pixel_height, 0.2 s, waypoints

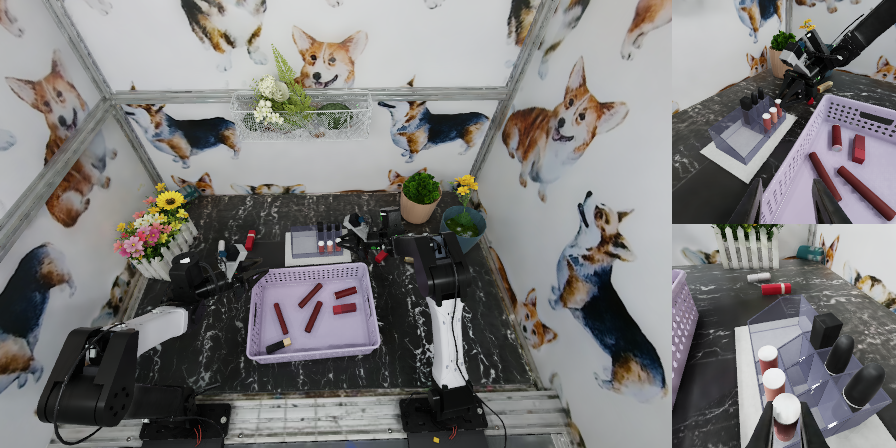R 17 826 611, -94 31 17, 18 -1 98, 18. L -200 722 453, 82 19 54, 56 -2 -83, 35. Camera 889, 0 77 64, 100 0 0

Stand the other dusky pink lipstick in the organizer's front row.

R341243061500500499486 L261266168500500500499
